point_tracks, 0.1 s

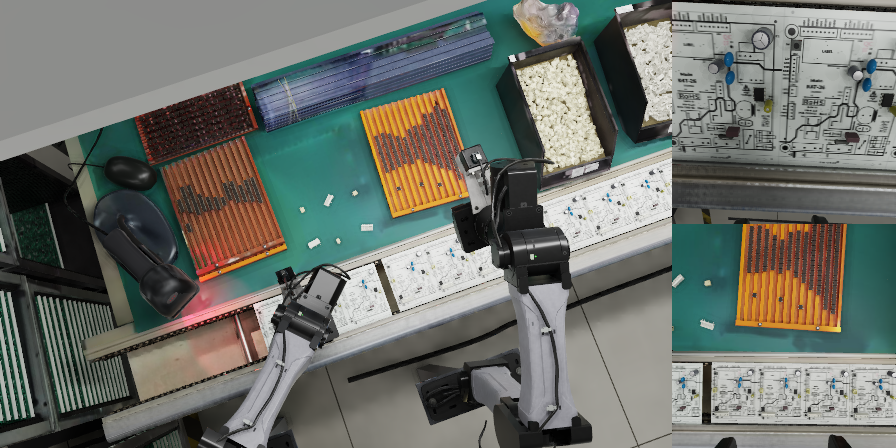R 216 -22 1060, -13 -23 96, 94 -34 5, 45. L -53 199 1247, -1 19 98, 93 -36 8, 30. Camera 1337, 0 -19 -98
0: (500.7, 227.7, 0.944)
1: (453.6, 216.8, 1.058)
2: (491.8, 203.1, 1.062)
10: (305.6, 329.3, 1.130)
11: (320.1, 326.4, 1.249)
12: (295.2, 336.5, 1.245)

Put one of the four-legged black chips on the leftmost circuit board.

0: (493.5, 214.3, 0.974)
1: (454.6, 206.7, 1.090)
2: (481.8, 197.1, 1.093)
10: (287.4, 339.6, 1.113)
11: (303.0, 331.2, 1.234)
12: (277.4, 341.3, 1.230)
